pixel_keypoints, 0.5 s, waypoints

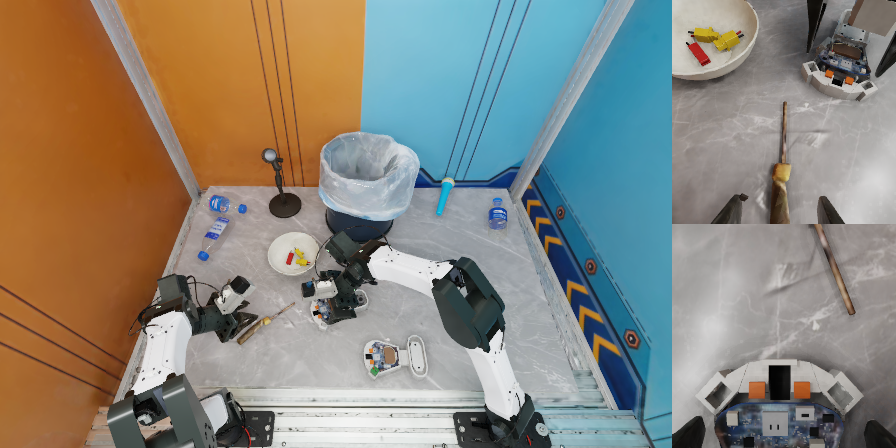R -25 222 911, -50 66 56, -30 -74 60, 92. L -216 217 833, 61 6 79, 63 58 -52, 43. Camera 882, -1 -63 -77

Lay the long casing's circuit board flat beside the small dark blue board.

R514586499493637516488613476 L369639497420642497405612500
